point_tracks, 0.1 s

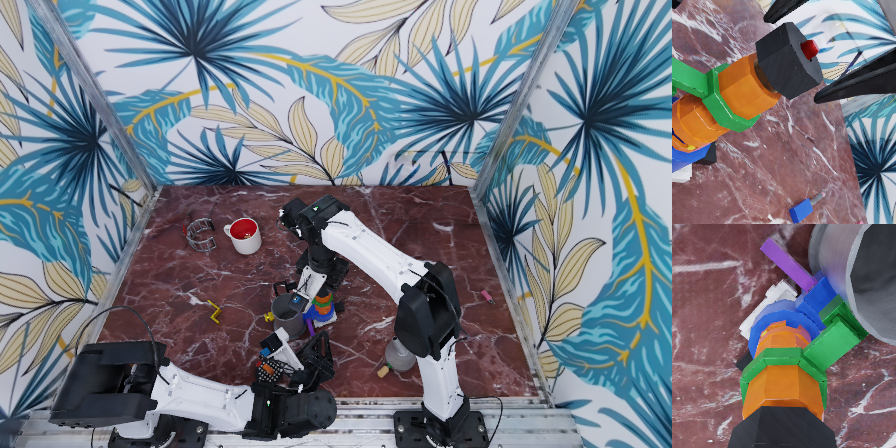R -31 142 801, -2 64 77, -88 -37 29, 57. L -33 248 745, 27 -61 74, 59 -51 -63, 23. Camera 883, 1 -62 -78
0: (322.4, 255.4, 0.709)
1: (337.3, 291.6, 0.790)
2: (308.9, 277.7, 0.812)
10: (302.1, 391.0, 0.655)
11: (326.3, 334.3, 0.731)
12: (315.3, 340.2, 0.758)

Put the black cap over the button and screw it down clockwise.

0: (323.1, 256.7, 0.710)
1: (337.1, 292.5, 0.792)
2: (308.4, 278.0, 0.813)
10: (302.0, 390.9, 0.655)
11: (326.3, 334.1, 0.731)
12: (315.1, 340.1, 0.758)
